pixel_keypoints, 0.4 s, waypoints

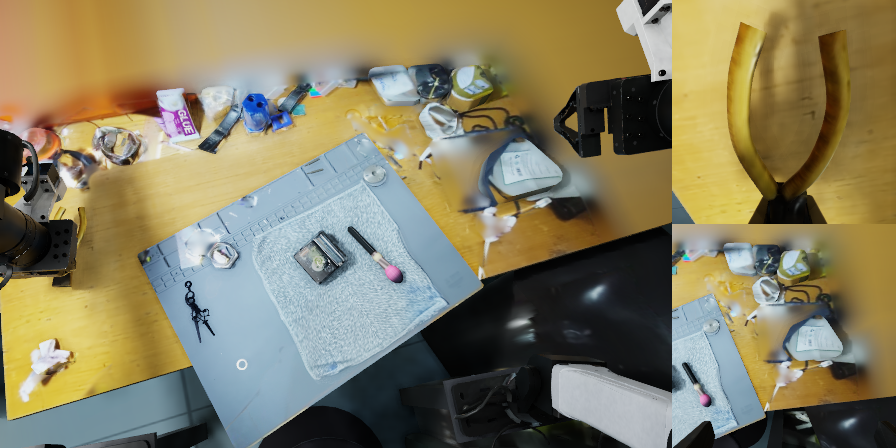R 283 -112 496, -14 -15 98, 98 -15 11, 95. L -382 57 658, -7 35 93, 99 -4 9, 20. Camera 711, 7 -33 -94

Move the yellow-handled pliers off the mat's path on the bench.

R864324500 L182540530239573526220580525
